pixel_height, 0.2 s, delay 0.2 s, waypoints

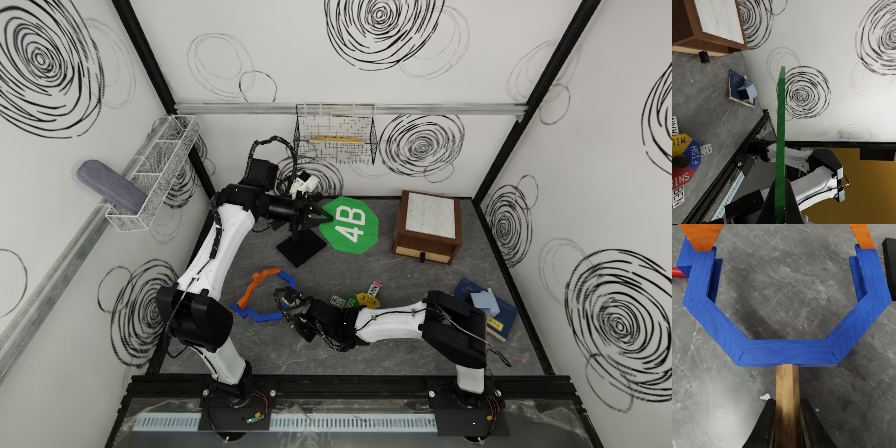R -107 832 332, -62 66 43, 57 0 82, 16. L -17 526 454, 97 26 -3, 24 -94 -23, 4. Camera 894, 1 77 64, 100 -1 0

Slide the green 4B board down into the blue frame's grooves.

R319283159542458523484 L328219367501501500496
